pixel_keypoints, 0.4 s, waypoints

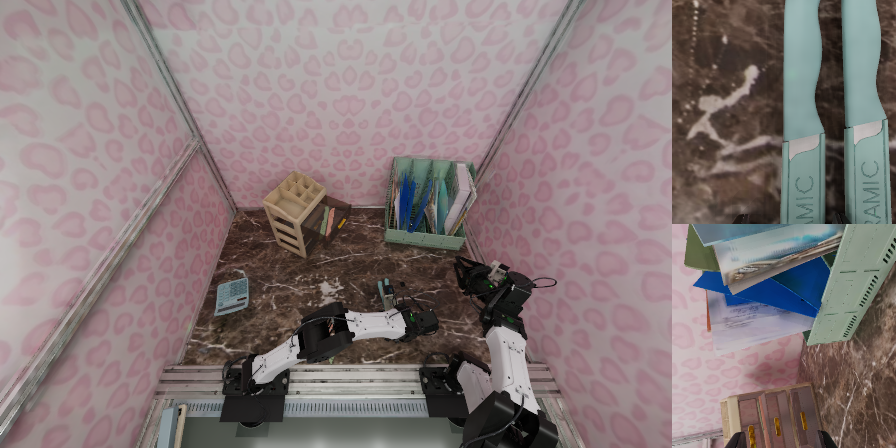R 399 127 771, -26 -55 79, 9 80 59, 33. L 188 328 869, -6 9 99, 99 -14 7, 40. Camera 898, -2 -63 -77

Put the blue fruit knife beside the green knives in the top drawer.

R650601500624547496620569504 L557633549554619541542622543
